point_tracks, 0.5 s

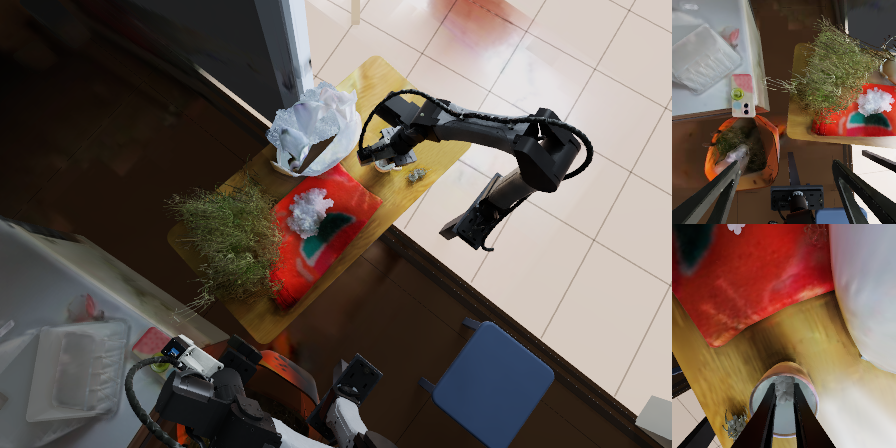R 127 -169 1082, -34 29 90, -37 -92 16, 19. L -217 253 758, -35 -14 92, 64 -75 13, 93. Camera 1089, 0 -16 -99
0: (405.9, 138.7, 0.975)
1: (386.7, 167.0, 1.079)
2: (380.9, 153.7, 1.085)
10: (225.6, 394.3, 0.647)
11: (239.4, 336.0, 0.765)
12: (197.9, 384.6, 0.750)

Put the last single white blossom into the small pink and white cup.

0: (406.5, 137.3, 0.965)
1: (387.9, 168.3, 1.068)
2: (380.0, 149.8, 1.077)
10: (225.7, 394.3, 0.647)
11: (239.5, 336.0, 0.765)
12: (198.0, 384.6, 0.750)
